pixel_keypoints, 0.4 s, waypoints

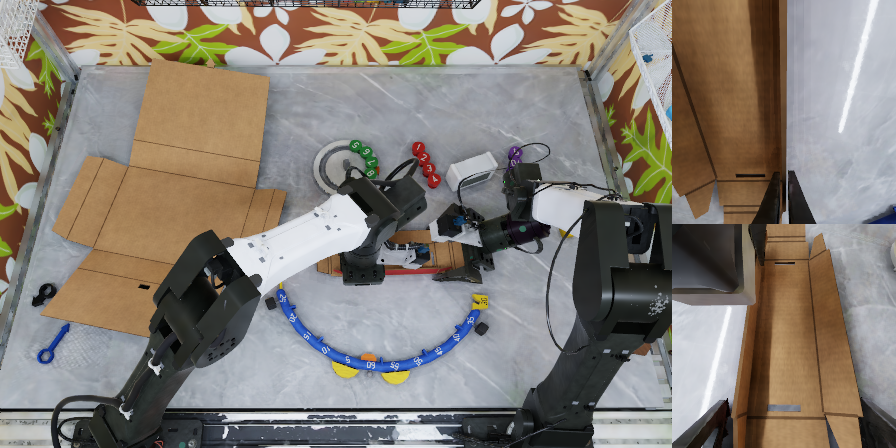R 186 52 898, -77 30 56, -5 -91 41, 93. L 40 83 868, -1 42 91, 4 91 -42, 2. Camera 854, 0 -41 -91

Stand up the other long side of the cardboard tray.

R660519512603580519595514506 L525531506521575506521563504
